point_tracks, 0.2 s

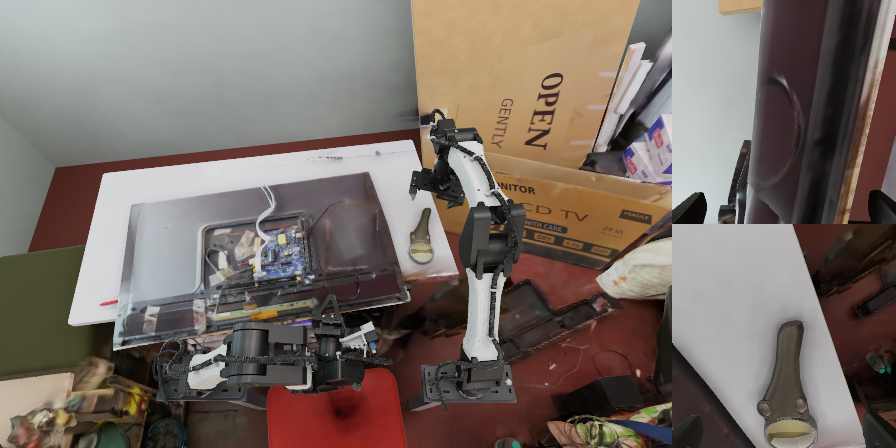R 259 -65 1048, -5 47 88, 97 23 -7, 93. L -4 210 975, 10 -82 56, 15 57 81, 93. Camera 985, -2 -48 -88
0: (444.2, 174.4, 0.943)
1: (410.8, 195.5, 1.053)
2: (451.9, 204.9, 1.044)
10: (329.3, 355.0, 0.908)
11: (338.0, 315.4, 1.021)
12: (330.9, 297.6, 0.930)

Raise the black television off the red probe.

0: (444.2, 174.4, 0.943)
1: (410.6, 195.4, 1.053)
2: (452.0, 205.0, 1.044)
10: (324.7, 367.6, 0.876)
11: (343.6, 330.9, 0.990)
12: (329.2, 308.0, 0.913)
